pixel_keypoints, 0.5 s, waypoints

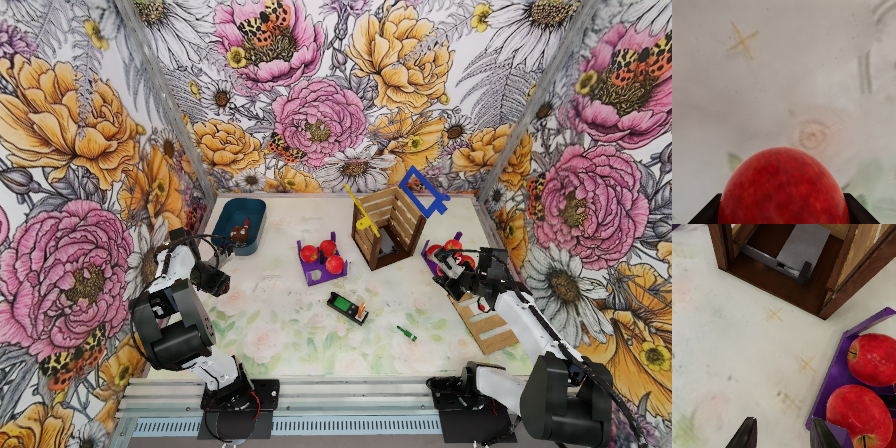R 316 158 869, -41 0 91, 70 -65 31, 32. L -366 190 880, 8 49 87, 90 34 -27, 63. Camera 879, 1 -64 -77

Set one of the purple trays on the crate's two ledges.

R661582539623563538639554534 L364572500392598502373583499
